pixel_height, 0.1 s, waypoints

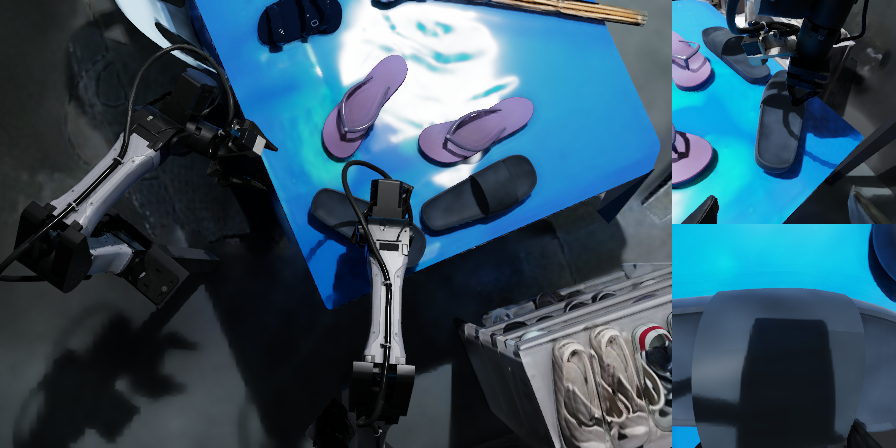R 89 1264 57, 5 100 2, 91 -4 -41, 66. L -132 1128 185, 84 42 -35, -30 -18 -94, 73. Camera 1331, 0 100 7, 100 0 0

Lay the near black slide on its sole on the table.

R379239050496501506493 L264167200501500501501
